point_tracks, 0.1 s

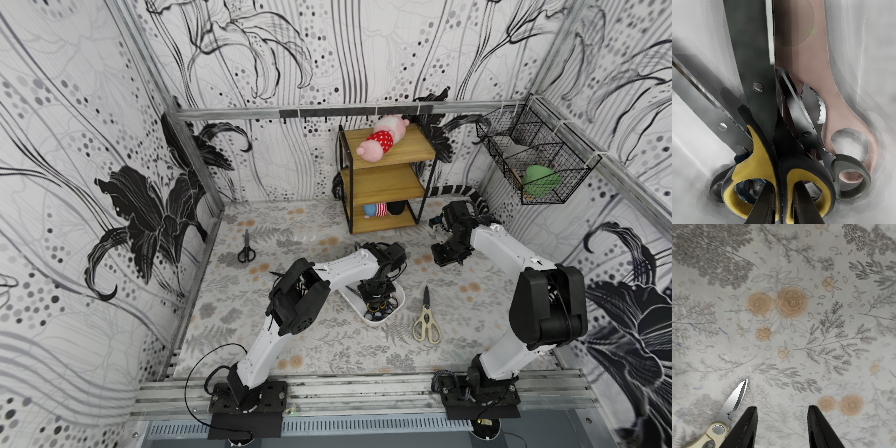R 345 113 884, 3 44 90, 95 -28 11, 37. L 135 253 877, 17 70 69, 93 -35 13, 10. Camera 874, -3 -65 -76
0: (456.0, 245.5, 0.776)
1: (434.3, 261.6, 0.881)
2: (450.4, 256.5, 0.887)
10: (375.4, 281.8, 0.794)
11: (382.2, 300.8, 0.879)
12: (373.6, 304.4, 0.875)

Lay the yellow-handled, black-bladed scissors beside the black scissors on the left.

0: (456.0, 245.6, 0.776)
1: (434.5, 261.6, 0.881)
2: (450.2, 256.6, 0.887)
10: (376.2, 281.5, 0.795)
11: (381.7, 300.9, 0.880)
12: (376.0, 303.3, 0.877)
